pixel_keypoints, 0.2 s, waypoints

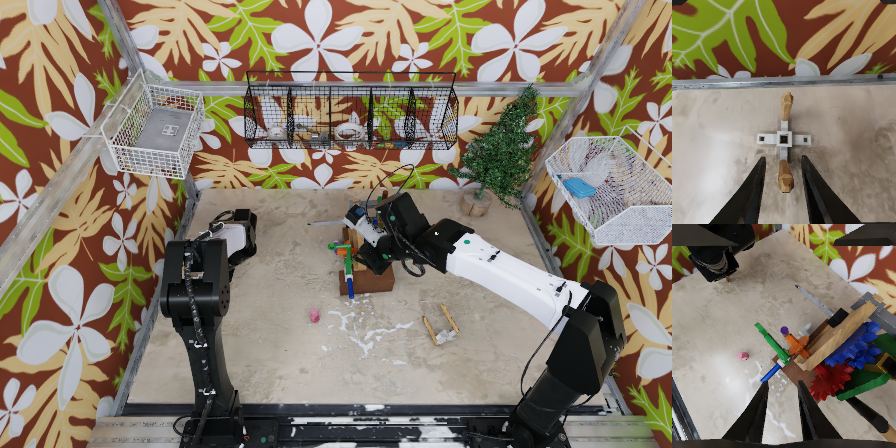R 60 67 808, -51 16 85, 63 -60 49, 31. L -353 133 961, -71 41 57, 6 -77 63, 33. Camera 874, 0 -64 -77

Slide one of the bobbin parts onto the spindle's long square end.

R559535500518555498533532502 L397552505377564503372585509
